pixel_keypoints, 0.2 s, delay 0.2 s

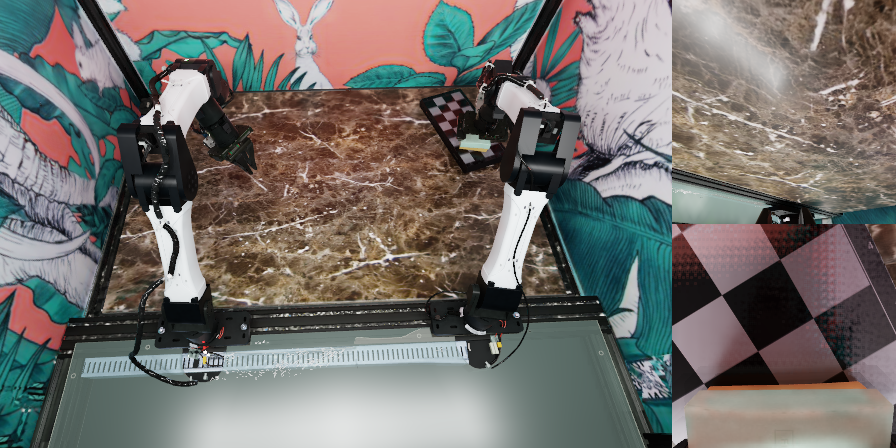R 390 -240 1018, 11 22 97, 99 10 -13, 79. L -206 -134 880, 41 64 65, 57 -74 37, 16. Camera 844, 1 -47 -88

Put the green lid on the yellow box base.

R651339496617370497660375495 L385357500421409501410427498
